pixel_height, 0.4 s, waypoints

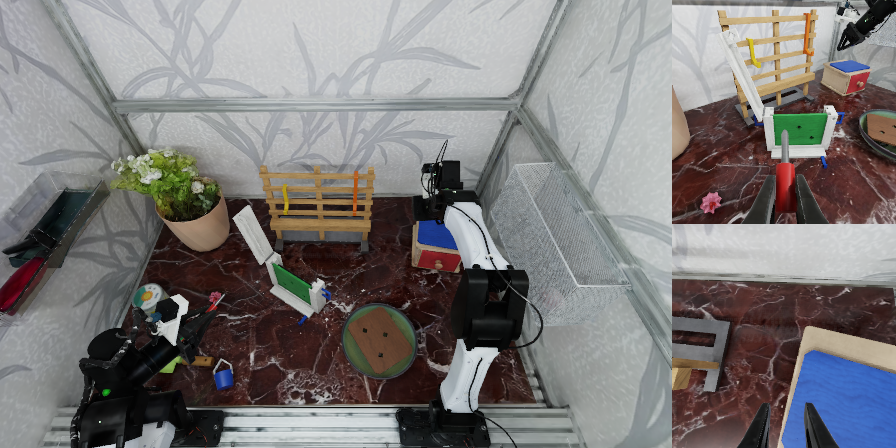R 238 698 621, -7 78 62, 100 2 8, 22. L -287 668 297, 57 21 80, 82 0 -58, 12. Camera 898, -1 78 63, 100 1 0

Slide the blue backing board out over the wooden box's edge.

R438205167492519499501 L208313230500500500488
